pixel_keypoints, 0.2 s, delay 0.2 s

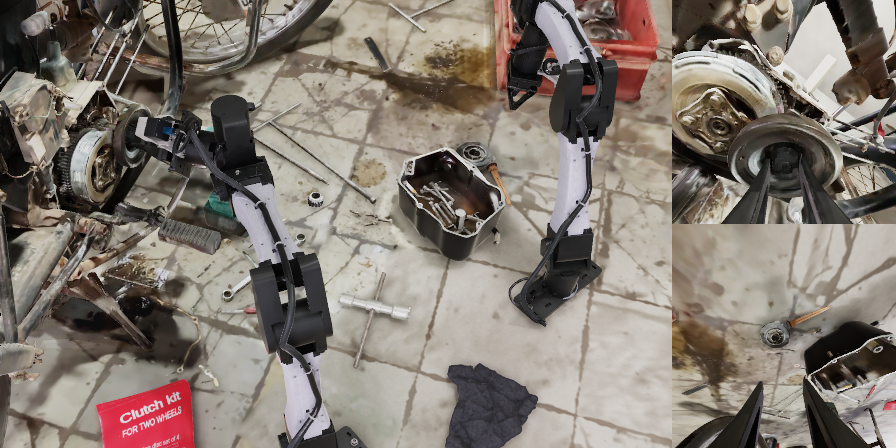R 379 -268 1619, -11 66 75, -14 73 -66, 38. L -324 -145 1254, -96 -20 19, 21 -97 7, 27. Camera 1261, 0 -65 -76

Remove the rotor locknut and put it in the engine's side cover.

R693244500676298501677327499 L383395496320356497313392498
